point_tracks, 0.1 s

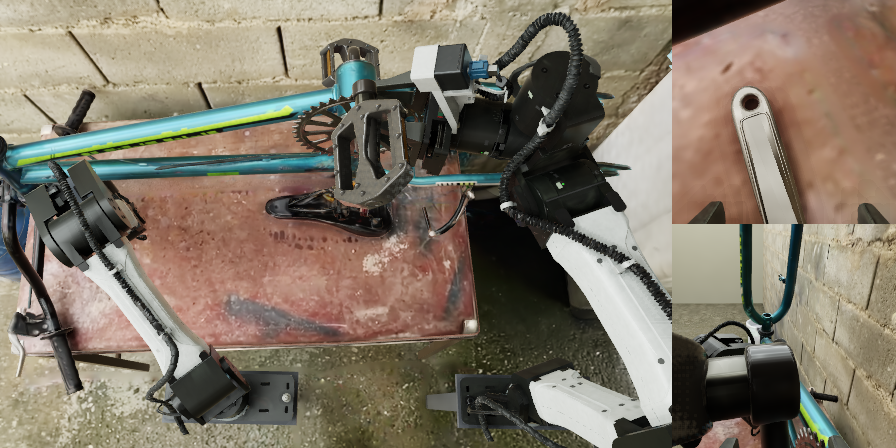R 32 -122 564, -98 -17 8, 19 -95 25, 40. L -523 -24 1133, -68 -5 73, 37 -89 28, 58. Camera 1090, -1 -31 -95
0: (480.9, 126.3, 0.554)
1: (361.7, 134.0, 0.556)
2: (371.5, 83.3, 0.571)
10: (110.1, 214.9, 1.045)
11: (98.2, 196.7, 1.144)
12: (79.7, 229.3, 1.122)

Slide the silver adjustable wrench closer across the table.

0: (480.4, 125.8, 0.555)
1: (361.1, 133.2, 0.557)
2: (371.2, 82.3, 0.572)
10: (110.4, 218.9, 1.054)
11: (102.0, 201.5, 1.157)
12: (82.1, 233.4, 1.133)
